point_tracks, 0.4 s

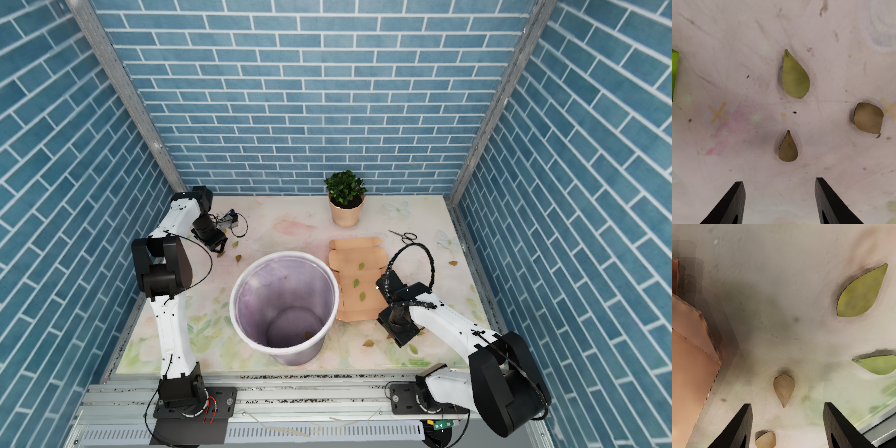R 170 322 844, -2 62 78, 59 64 -50, 50. L -426 80 1011, -4 60 80, 79 51 -35, 47. Camera 883, 2 -64 -77
0: (401.3, 318.2, 0.750)
1: (385.4, 323.3, 0.861)
2: (401.5, 342.8, 0.827)
10: (204.6, 226.6, 0.915)
11: (222.0, 251.8, 0.999)
12: (209.9, 241.6, 1.023)

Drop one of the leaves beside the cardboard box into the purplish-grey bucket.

0: (399.7, 318.8, 0.765)
1: (384.5, 323.9, 0.877)
2: (400.7, 343.3, 0.841)
10: (208.2, 231.7, 0.939)
11: (225.2, 256.8, 1.020)
12: (213.2, 246.9, 1.046)
